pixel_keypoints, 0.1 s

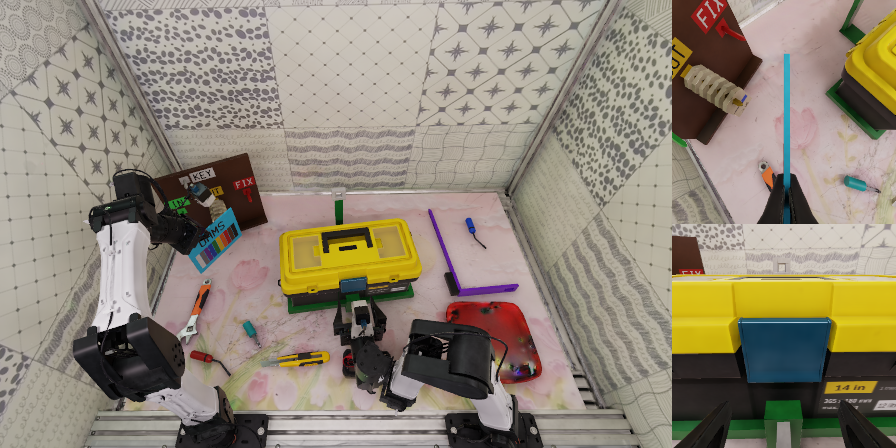R 50 204 846, -12 -76 64, 99 -11 6, 79. L -318 25 802, 31 11 94, 82 48 -33, 4. Camera 895, -2 -62 -78

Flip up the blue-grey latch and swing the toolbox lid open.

R528691500501623500538616500 L331512511374524507369519506
